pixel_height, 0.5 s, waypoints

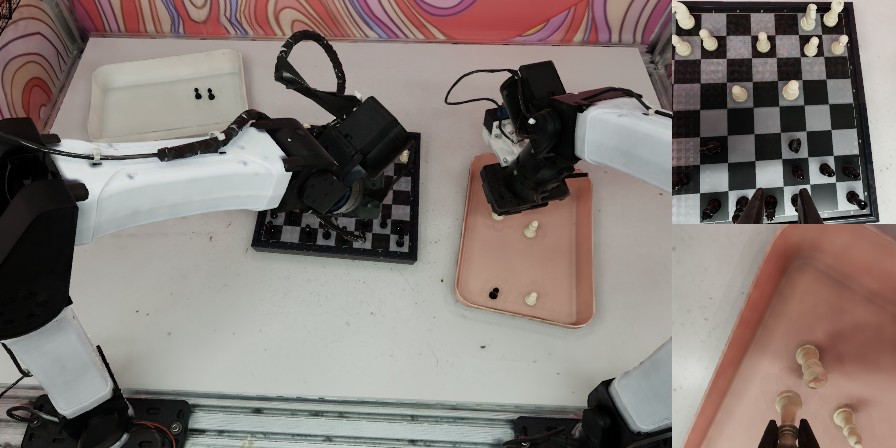R 235 646 435, -5 97 23, 97 -1 22, 12. L 12 599 427, 15 82 55, 98 -7 -16, 17. Camera 708, -1 85 53, 100 1 0

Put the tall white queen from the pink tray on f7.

R473194098502494501493 L307160109501505503499
